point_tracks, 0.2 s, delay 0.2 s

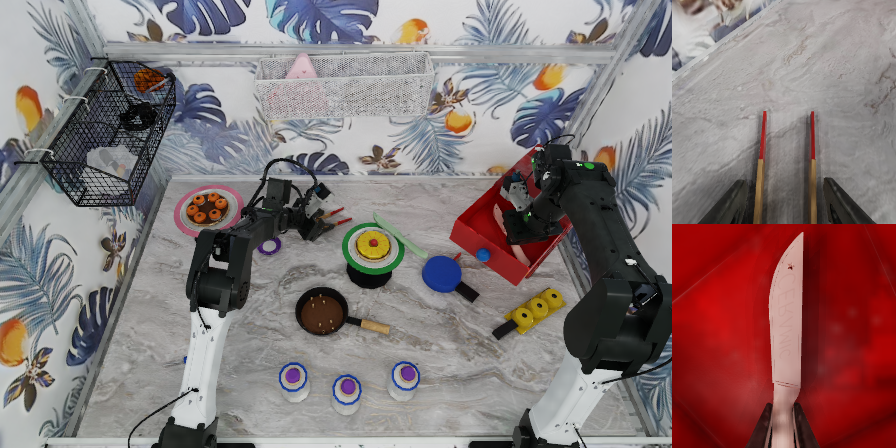R 386 34 863, -4 44 90, 98 -14 11, 15. L -29 -12 1104, 72 2 69, 50 68 -53, 57. Camera 874, 1 -62 -78
0: (541.9, 213.9, 0.756)
1: (506.5, 240.9, 0.861)
2: (521.6, 238.5, 0.865)
10: (291.1, 218.6, 1.020)
11: (332.6, 229.4, 1.083)
12: (319.0, 210.5, 1.124)

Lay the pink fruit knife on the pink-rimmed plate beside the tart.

0: (540.9, 212.1, 0.737)
1: (507.2, 237.0, 0.846)
2: (515.8, 235.2, 0.848)
10: (291.1, 218.6, 1.020)
11: (332.6, 229.5, 1.083)
12: (319.0, 210.5, 1.125)
